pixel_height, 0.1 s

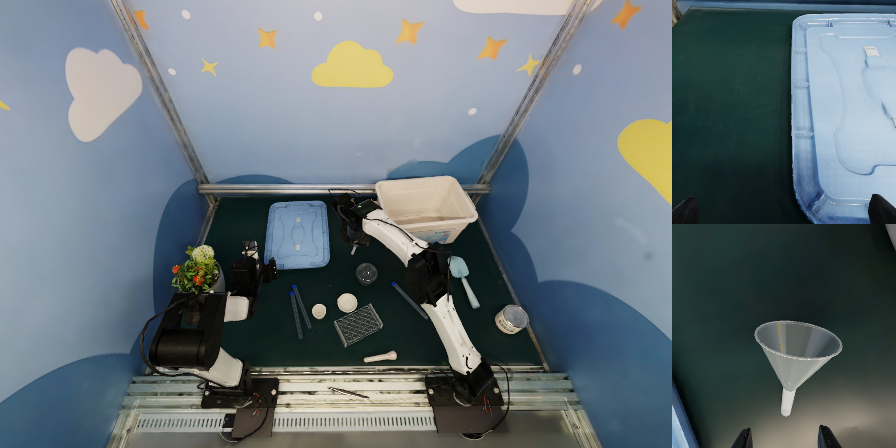R 73 804 589, 4 93 36, 96 6 -27, 34. L -267 814 499, -10 48 87, 99 1 11, 96. Camera 884, 0 77 64, 100 0 0

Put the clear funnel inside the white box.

R355241071496501499499 L258262071
